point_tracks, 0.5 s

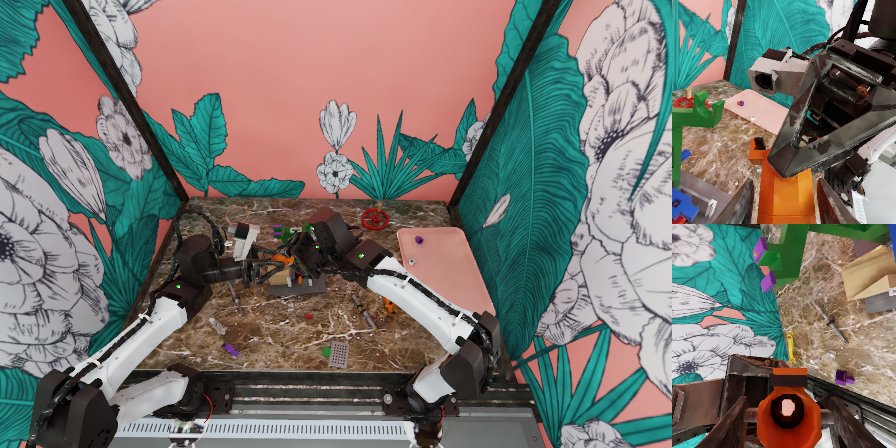R -123 81 720, -78 10 61, 49 70 51, 54. L -144 91 721, 96 -14 25, 29 42 -86, 47. Camera 910, 2 -63 -78
0: (323.0, 255.0, 0.646)
1: (277.9, 246.6, 0.701)
2: (295.1, 265.8, 0.739)
10: (228.4, 268.9, 0.691)
11: (280.4, 267.8, 0.692)
12: (277.2, 253.6, 0.750)

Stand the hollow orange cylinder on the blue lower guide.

0: (321.5, 254.9, 0.641)
1: (282.8, 251.6, 0.711)
2: (291.0, 260.1, 0.728)
10: (207.8, 273.8, 0.676)
11: (261.3, 272.9, 0.679)
12: (259.2, 258.2, 0.738)
